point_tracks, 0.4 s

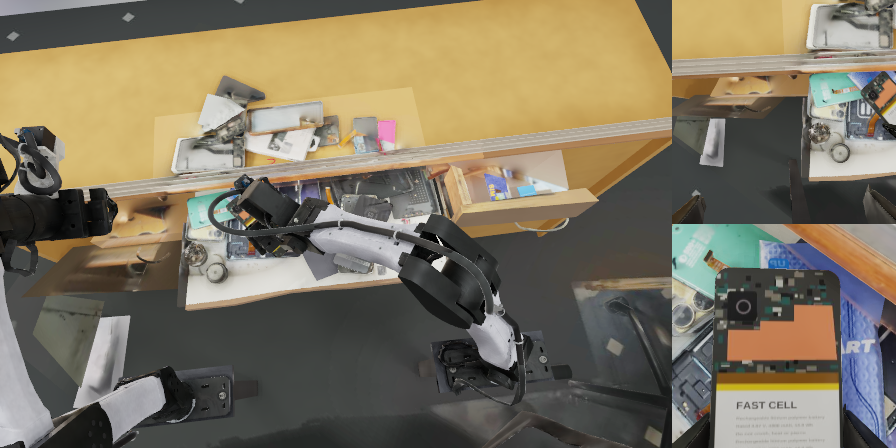R -147 0 882, -42 -3 91, 69 -66 30, 72. L -383 -18 622, -4 -10 99, 100 -8 3, 90. Camera 873, -2 -35 -94
0: (283.8, 225.9, 0.773)
1: (250.2, 238.6, 0.868)
2: (282.2, 210.0, 0.896)
10: (22.9, 219.2, 0.503)
11: (117.1, 208.8, 0.624)
12: (42.2, 214.7, 0.621)

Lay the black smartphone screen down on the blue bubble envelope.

0: (284.0, 221.4, 0.777)
1: (257.7, 228.1, 0.878)
2: (275.5, 212.3, 0.893)
10: (22.9, 219.2, 0.503)
11: (117.6, 208.7, 0.624)
12: (41.7, 214.9, 0.621)
